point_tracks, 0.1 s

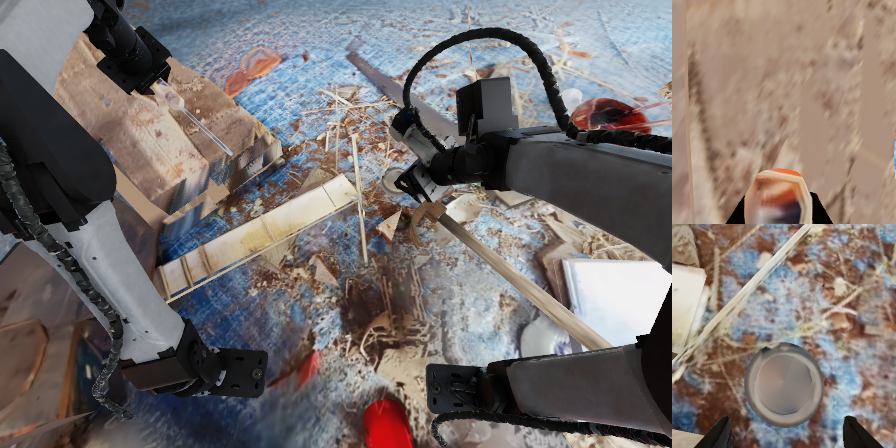R 142 -95 573, -36 -5 93, 71 -67 24, 61. L -349 -271 587, -17 3 99, 65 -75 13, 30. Camera 567, -4 -37 -93
0: (457.3, 166.0, 0.461)
1: (396.6, 187.7, 0.563)
2: (424.4, 160.7, 0.583)
10: (123.4, 47.0, 0.469)
11: (165.3, 75.7, 0.591)
12: (146.6, 93.2, 0.584)

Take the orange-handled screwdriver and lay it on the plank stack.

0: (454.0, 166.8, 0.468)
1: (390.6, 191.6, 0.567)
2: (425.1, 158.2, 0.592)
10: (122.4, 46.4, 0.472)
11: (163.7, 76.0, 0.594)
12: (146.5, 92.1, 0.588)
